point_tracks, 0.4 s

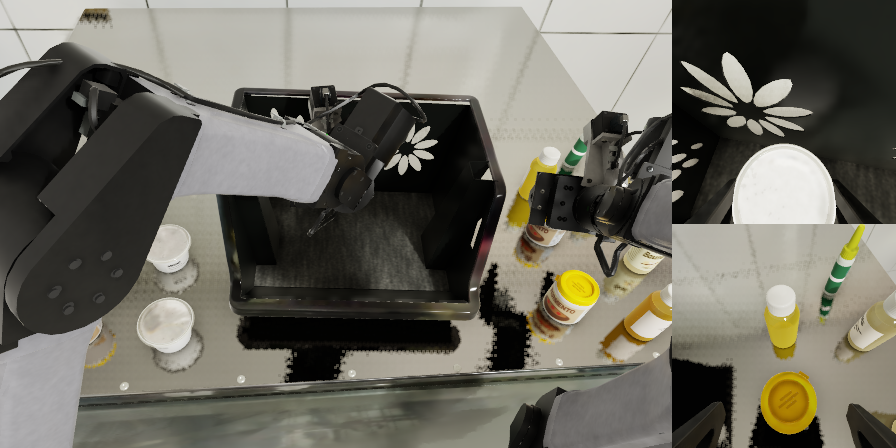R 321 -33 658, 7 -15 99, 99 13 -5, 87. L -18 -72 682, -16 -17 97, 98 -13 14, 64. Camera 556, 5 -64 -76
0: (610.5, 211.3, 0.539)
1: (528.2, 195.6, 0.660)
2: (606.0, 205.6, 0.655)
10: (337.0, 180.8, 0.565)
11: (352.3, 171.0, 0.688)
12: (294.6, 177.8, 0.676)

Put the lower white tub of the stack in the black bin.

0: (610.4, 211.5, 0.539)
1: (528.4, 195.6, 0.660)
2: (605.6, 205.5, 0.655)
10: (332.0, 195.1, 0.581)
11: (331.4, 185.9, 0.701)
12: (302.7, 189.1, 0.693)
